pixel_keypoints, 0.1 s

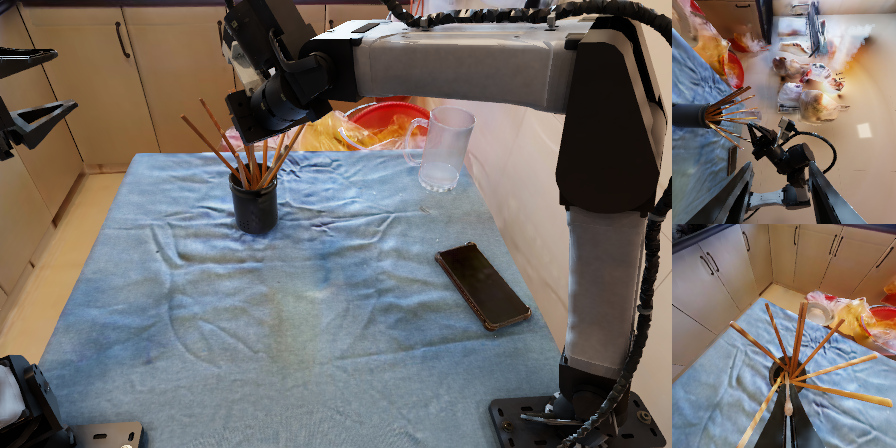R -123 -147 629, -47 1 88, 80 -40 44, 5. L -312 -158 481, 65 -50 58, 3 -74 -67, 55. Camera 544, 4 -73 -68

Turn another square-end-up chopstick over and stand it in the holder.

R447321502406361497431349508 L116345500206234497236337503
